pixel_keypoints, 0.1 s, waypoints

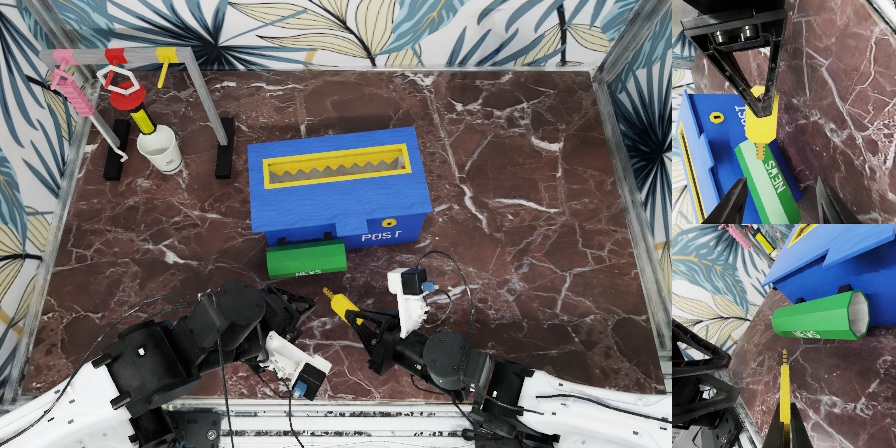R 27 140 732, -78 -37 50, 58 -16 80, 6. L -51 139 709, 63 -5 77, -39 84 38, 53. Camera 867, -2 -40 -92

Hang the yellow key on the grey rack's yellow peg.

R586697501514640504521634498 L403664481467662474483608471
